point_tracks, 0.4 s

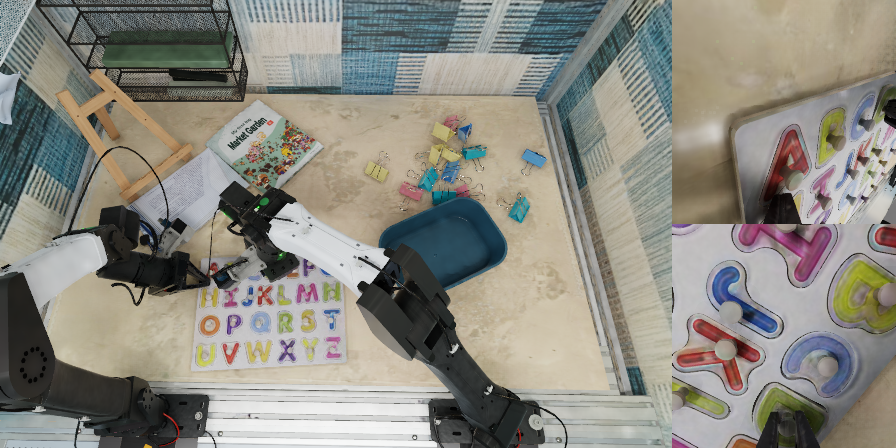R -136 91 797, -18 46 87, -57 -77 30, 8. L -273 118 794, 66 28 70, 75 -31 -58, 0. Camera 791, -1 -40 -92
0: (272.2, 243.5, 0.693)
1: (274.0, 273.3, 0.793)
2: (267.0, 262.5, 0.801)
10: (145.6, 269.7, 0.709)
11: (206.5, 280.2, 0.788)
12: (201.2, 282.3, 0.799)

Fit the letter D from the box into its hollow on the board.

0: (274.7, 242.4, 0.700)
1: (272.9, 273.2, 0.797)
2: (268.0, 265.5, 0.803)
10: (146.0, 272.4, 0.715)
11: (204.3, 284.3, 0.798)
12: (198.4, 286.3, 0.808)
